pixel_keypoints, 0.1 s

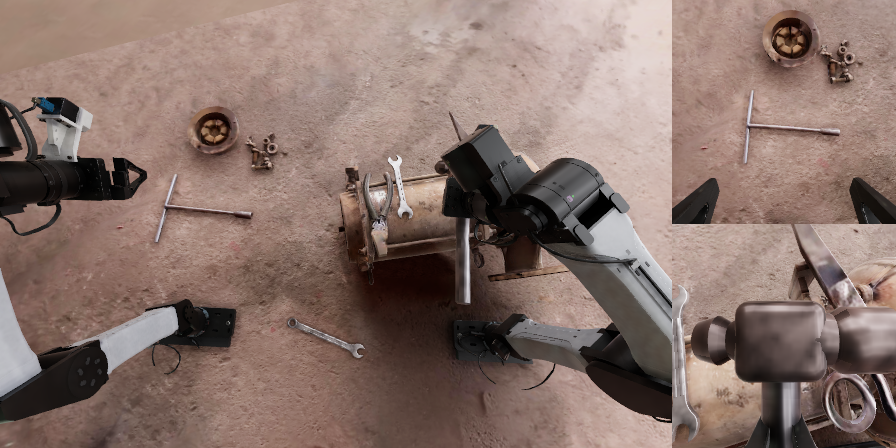R 241 -55 534, 12 -17 98, 99 10 -11, 14. L -404 -91 509, 4 -24 97, 100 4 -3, 95. Camera 774, -2 -25 -97

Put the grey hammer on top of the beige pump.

R645448462616427459627430463 L213435500
